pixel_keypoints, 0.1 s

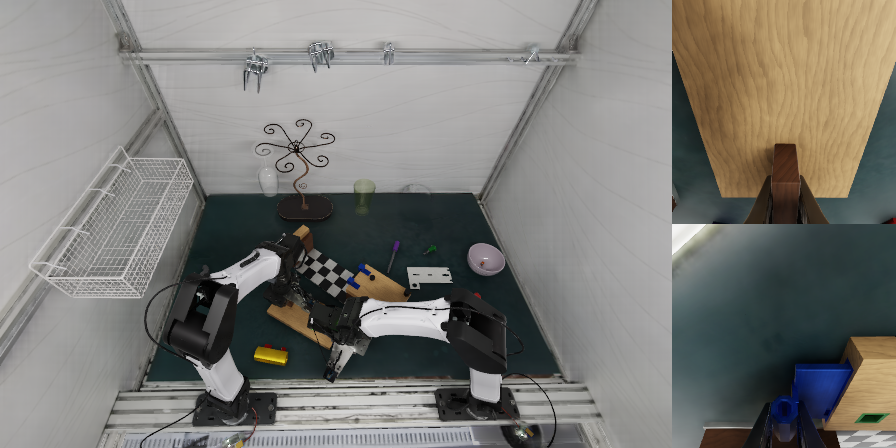R 40 324 846, 5 43 90, -88 -40 25, 17. L -156 227 905, -6 62 78, -48 67 -57, 14. Camera 887, 1 -65 -76

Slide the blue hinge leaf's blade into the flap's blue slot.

R508658505512668506505663502 L447584499448615504451608495
